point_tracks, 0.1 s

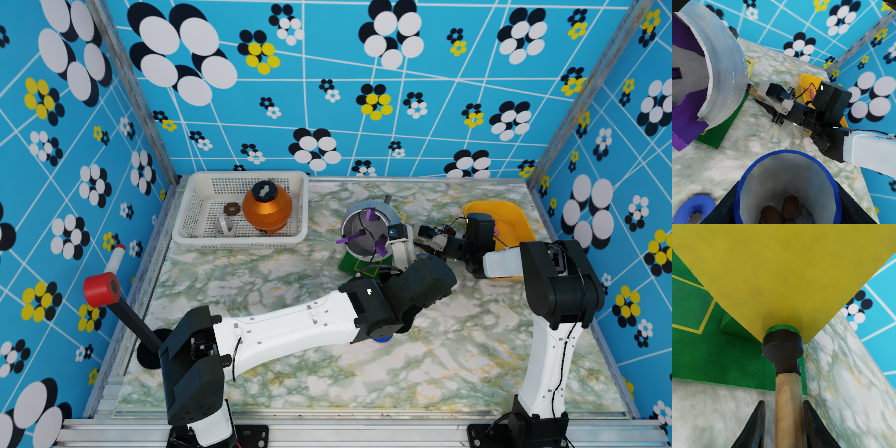R 226 41 1042, -72 -20 67, 37 -92 13, 28. L 164 85 741, 38 -28 88, 87 -19 -45, 62. Camera 876, 2 -62 -78
0: (457.5, 249.1, 0.962)
1: (414.2, 246.7, 1.039)
2: (420.1, 230.7, 1.045)
10: (405.5, 294.5, 0.635)
11: (439.6, 264.3, 0.723)
12: (399.4, 270.1, 0.759)

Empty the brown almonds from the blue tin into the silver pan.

0: (457.6, 249.0, 0.962)
1: (414.2, 246.5, 1.039)
2: (420.1, 230.7, 1.045)
10: (392.3, 266.6, 0.613)
11: (423.3, 243.8, 0.709)
12: (389.8, 257.4, 0.737)
